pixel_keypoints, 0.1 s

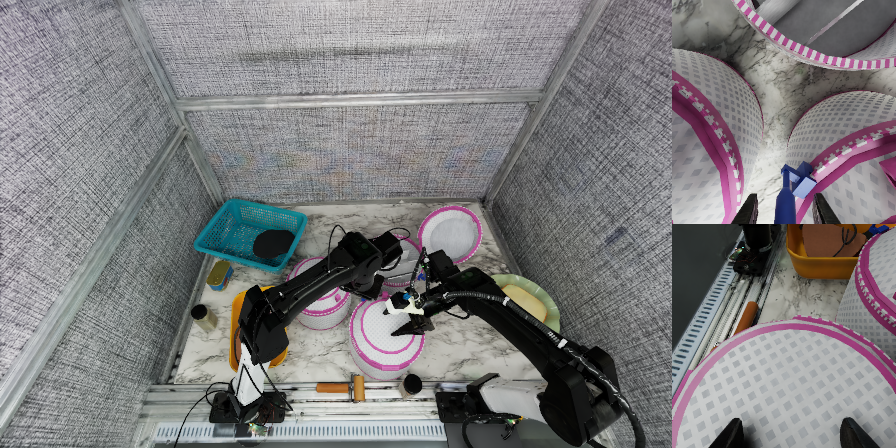R 146 256 727, -78 54 33, -22 -72 65, 52. L 73 192 796, 6 52 85, 91 32 -26, 30. Camera 903, -2 -64 -77

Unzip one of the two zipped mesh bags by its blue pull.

R599623517565672527557637520 L525579503535606503516595507
